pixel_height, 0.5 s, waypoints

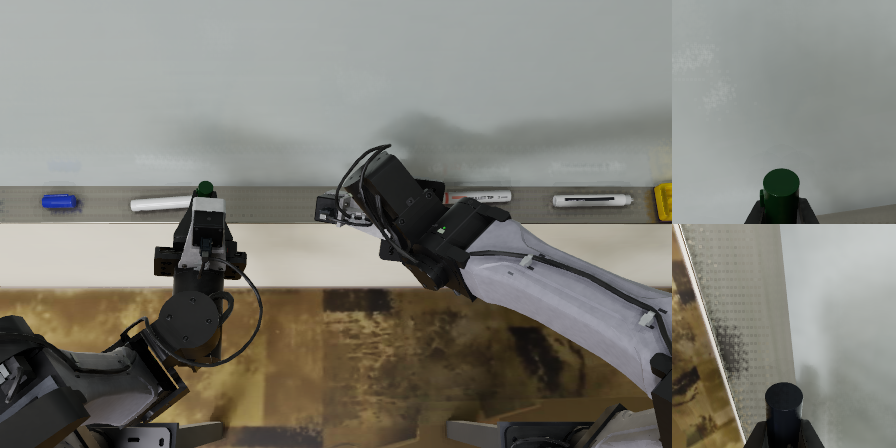R 95 729 252, 0 85 53, 11 -53 84, 18. L -156 676 236, -3 10 99, 96 27 1, 18. Camera 787, 1 96 29, 100 -1 0

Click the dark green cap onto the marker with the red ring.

R400208024481489492482 L197199132502509620482
